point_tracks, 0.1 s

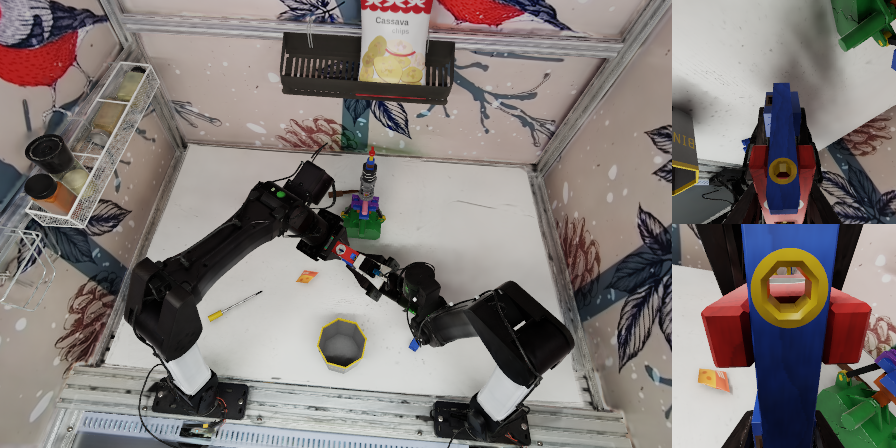R 48 90 907, -75 -44 49, 56 -82 11, 32. L 11 56 837, 54 44 72, 54 -84 10, 28. Camera 935, 1 -53 -85
0: (397.8, 288.0, 0.848)
1: (350.0, 270.9, 0.904)
2: (361.8, 252.8, 0.910)
10: (308.3, 226.0, 0.751)
11: (346.6, 240.4, 0.839)
12: (335.0, 258.7, 0.834)

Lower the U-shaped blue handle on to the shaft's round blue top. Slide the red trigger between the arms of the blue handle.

0: (397.8, 288.0, 0.848)
1: (353.6, 265.3, 0.906)
2: (358.2, 258.3, 0.908)
10: (312.7, 228.0, 0.769)
11: (346.2, 247.6, 0.856)
12: (341.5, 255.1, 0.853)
